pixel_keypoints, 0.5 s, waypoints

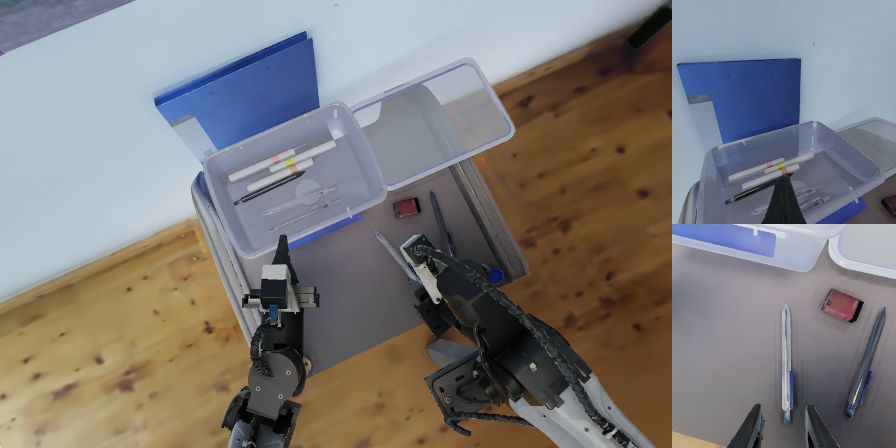R 134 83 779, -36 -29 88, 78 -61 11, 30. L -73 28 695, -1 -98 18, 100 -1 1, 0. Camera 864, 0 -17 -98

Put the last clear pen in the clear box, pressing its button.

R603597585552570574578538574 L447662500455530500441530500
